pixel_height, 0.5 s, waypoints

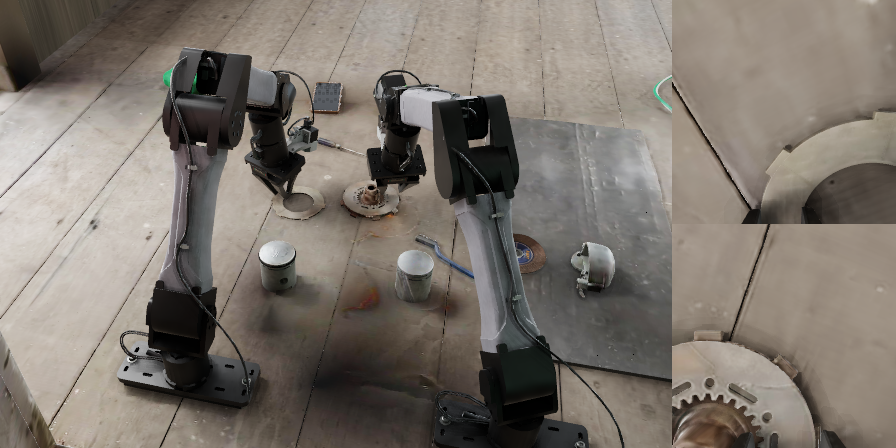R 111 767 995, -4 95 32, 99 -1 14, 34. L -104 782 1001, 10 99 13, 79 0 -61, 21. Camera 787, 0 66 76, 100 0 0

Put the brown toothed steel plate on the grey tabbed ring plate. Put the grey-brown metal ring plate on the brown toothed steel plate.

R395167073501500500499 L282181030499500501492
